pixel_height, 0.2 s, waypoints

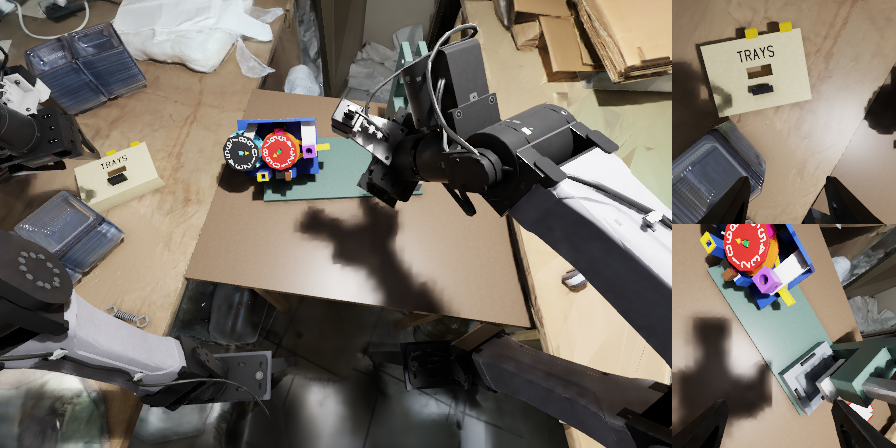R 72 377 283, -33 77 54, 47 -36 80, 77. L -437 403 301, -5 95 30, 94 -5 33, 55. Camera 599, 1 91 41, 100 -1 0

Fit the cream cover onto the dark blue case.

R392178225488501509499 L081161180491495498499
